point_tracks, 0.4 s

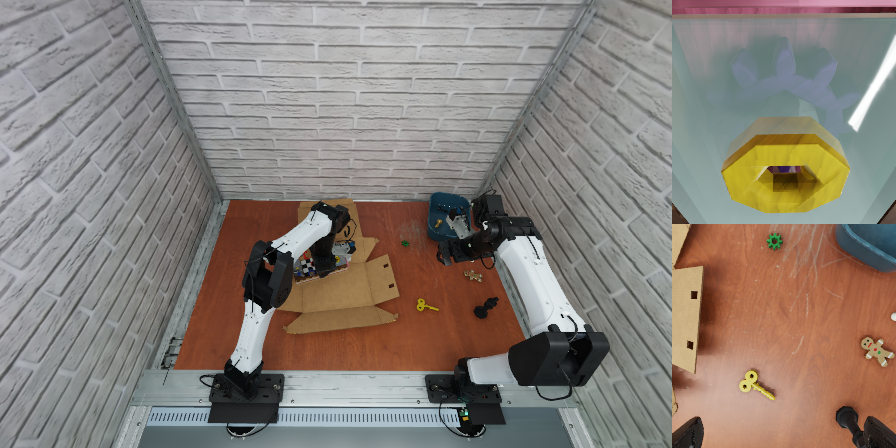R 347 89 797, -9 31 94, 97 -16 15, 94. L -56 144 922, -17 67 73, 31 73 -60, 68. Camera 901, 1 -63 -78
0: (478.1, 244.1, 0.683)
1: (436.3, 257.7, 0.788)
2: (471.5, 250.6, 0.805)
10: (324.4, 244.7, 0.835)
11: (323.2, 277.3, 0.896)
12: (316.1, 255.9, 0.949)

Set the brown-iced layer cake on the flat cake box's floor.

0: (478.1, 244.2, 0.683)
1: (436.2, 257.7, 0.788)
2: (471.5, 250.7, 0.805)
10: (336.3, 247.1, 0.845)
11: (331.3, 277.0, 0.910)
12: (328.6, 257.6, 0.958)
